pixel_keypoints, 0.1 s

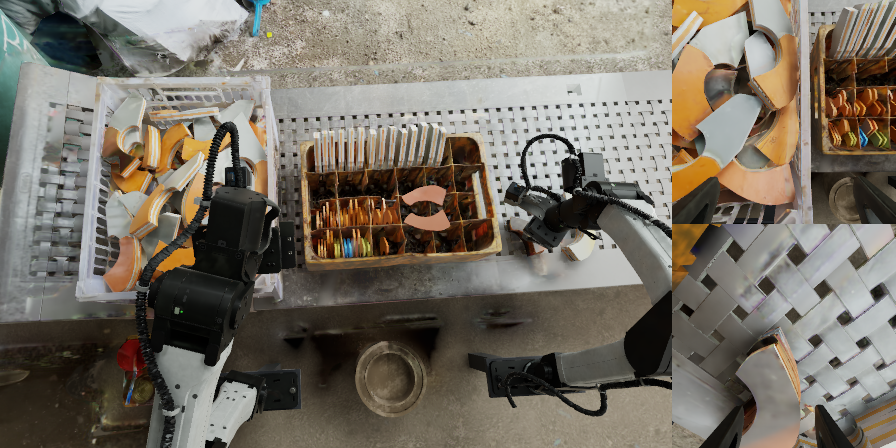R 450 9 895, -5 21 98, 63 -75 20, 51. L -132 16 615, -5 -26 96, 100 -4 4, 94. Camera 914, 2 -24 -97

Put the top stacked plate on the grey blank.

R728487503687521503702490503 L402555500
